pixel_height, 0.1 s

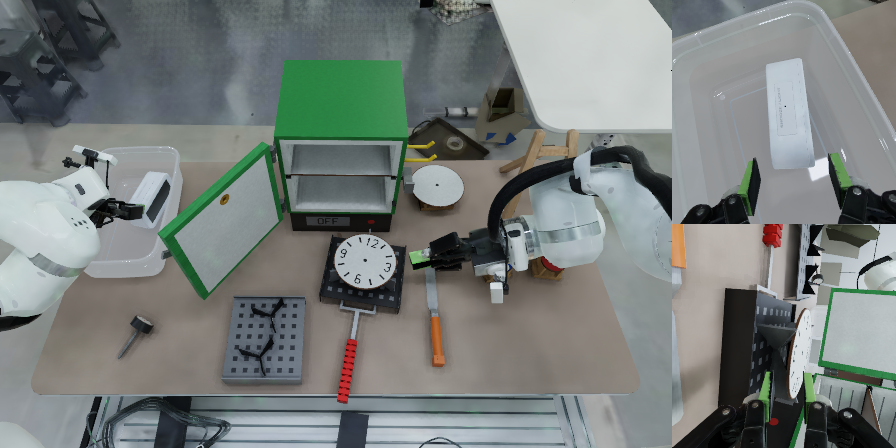R 159 779 428, -96 27 -9, -26 -96 -8, 30. L -473 765 561, 12 79 61, 97 2 -23, 65. Camera 867, -1 83 56, 100 1 0

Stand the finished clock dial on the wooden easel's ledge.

R417259084496506503501 L127206102500500500501
